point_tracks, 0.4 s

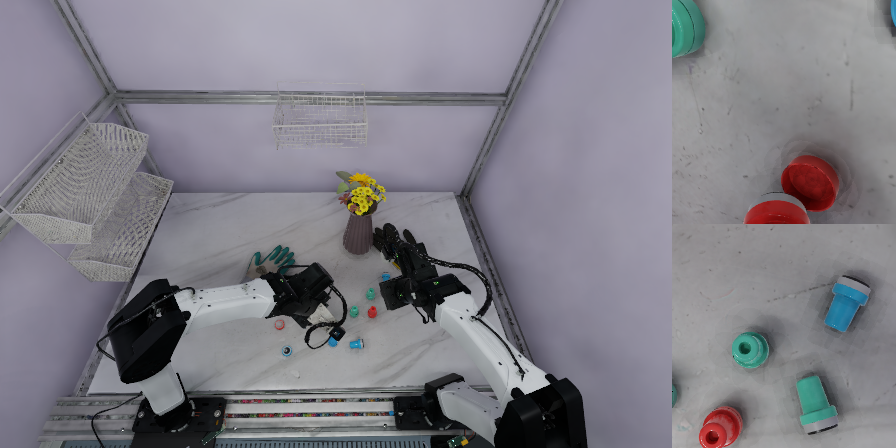R 147 172 816, -19 19 96, 93 -27 24, 50. L -46 231 857, 29 35 89, -65 76 -9, 17. Camera 866, 1 -64 -77
0: (411.6, 290.8, 0.701)
1: (380.1, 294.1, 0.808)
2: (403.8, 285.7, 0.825)
10: (302.8, 302.6, 0.750)
11: (315.1, 313.1, 0.855)
12: (323.8, 302.7, 0.859)

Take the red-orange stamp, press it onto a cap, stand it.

10: (302.7, 305.0, 0.757)
11: (317.0, 312.7, 0.864)
12: (321.7, 307.1, 0.865)
